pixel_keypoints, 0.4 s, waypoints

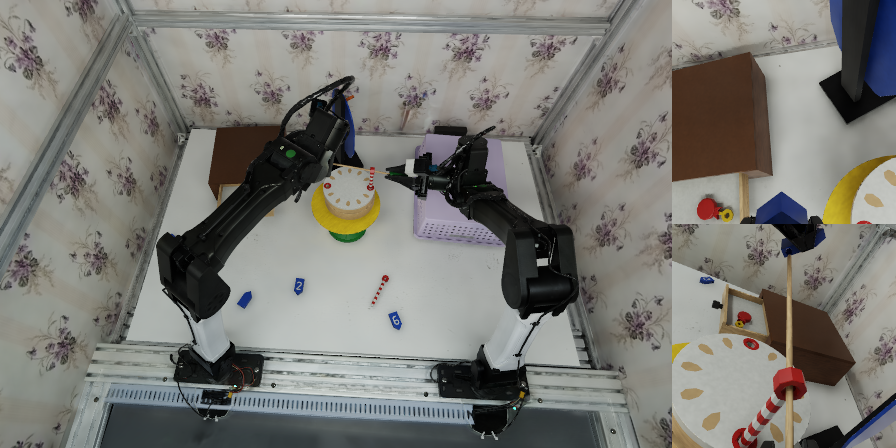R 130 -119 906, -96 -13 24, 14 -99 5, 11. L -65 -164 864, -11 -33 94, 97 16 17, 21. Camera 950, -1 -50 -86

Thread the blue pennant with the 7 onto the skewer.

R606433500554432500555419500 L476406501481394500465389502
